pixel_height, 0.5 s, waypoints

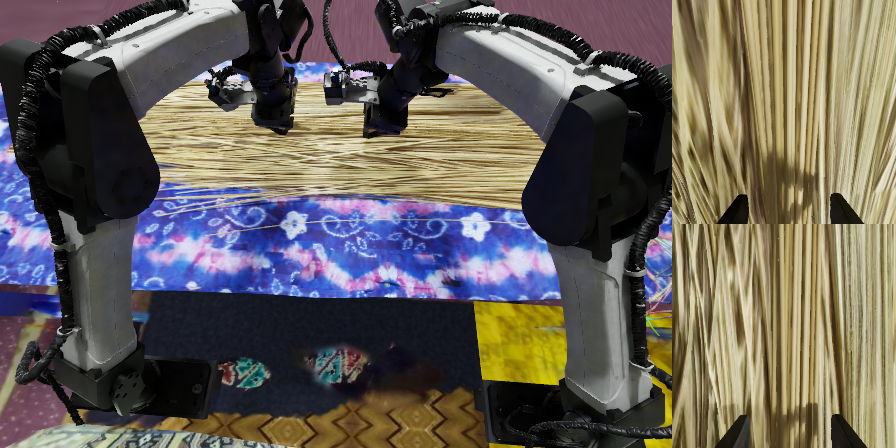R 48 473 434, -37 91 21, 6 -20 98, 48. L -119 478 450, -1 97 24, 8 -24 97, 47. Camera 542, -3 91 42, 100 3 0

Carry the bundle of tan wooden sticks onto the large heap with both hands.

R373105148502501498499 L272105142499498497501
